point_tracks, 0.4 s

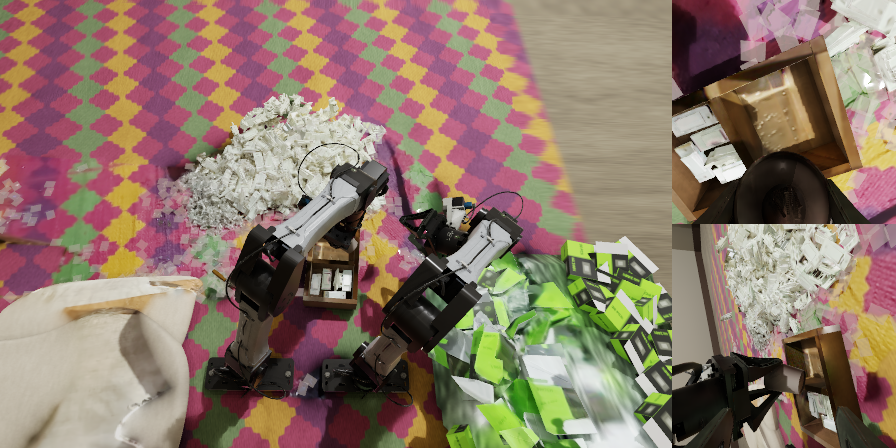R 168 12 881, -70 -25 67, 43 61 67, 67. L 8 30 941, -14 41 90, 43 -79 43, 51. Camera 969, 2 -46 -89
0: (456.9, 244.2, 0.801)
1: (403.4, 217.6, 0.852)
2: (414.7, 240.4, 0.910)
10: (347.4, 215.0, 0.833)
11: (345.2, 224.8, 0.957)
12: (332.8, 248.2, 0.926)

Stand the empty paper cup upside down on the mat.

0: (456.9, 244.0, 0.801)
1: (403.5, 217.7, 0.852)
2: (414.7, 240.2, 0.910)
10: (345.8, 214.2, 0.836)
11: (345.4, 225.2, 0.958)
12: (333.6, 248.2, 0.928)
